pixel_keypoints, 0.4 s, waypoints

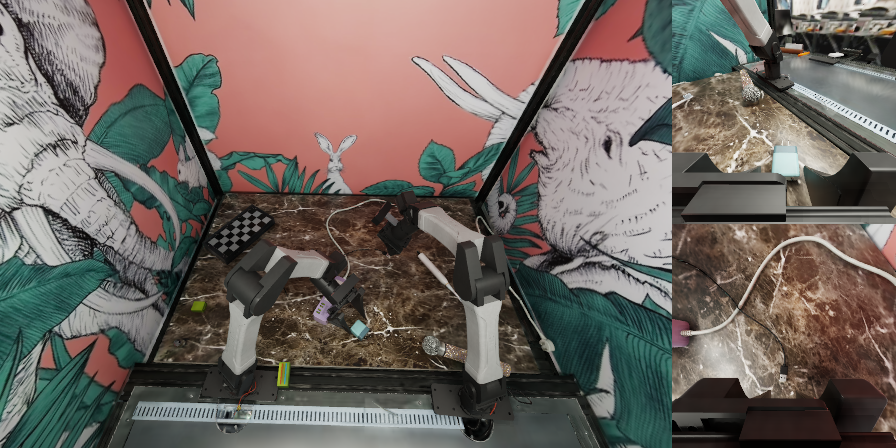R 209 94 980, -36 41 84, 55 -63 55, 38. L 59 302 831, 69 72 -9, -66 57 -49, 64. Camera 852, 1 -65 -76

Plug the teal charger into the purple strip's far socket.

R577521500555546503560533497 L495610499512669496530638497
